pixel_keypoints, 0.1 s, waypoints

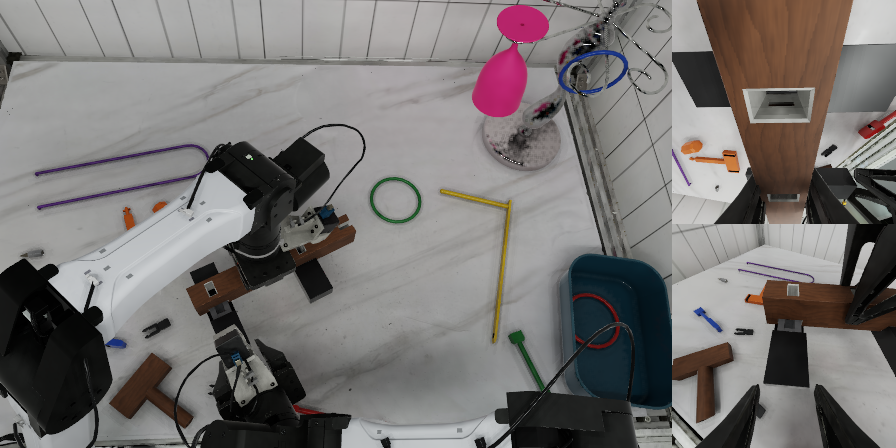R -129 184 735, -45 -46 77, 86 -46 23, 53. L -112 65 767, -12 45 89, 48 81 -34, 32. Camera 849, 6 -42 -90

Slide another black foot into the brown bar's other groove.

R443810490386728490437685487 L421515499429585502416550496
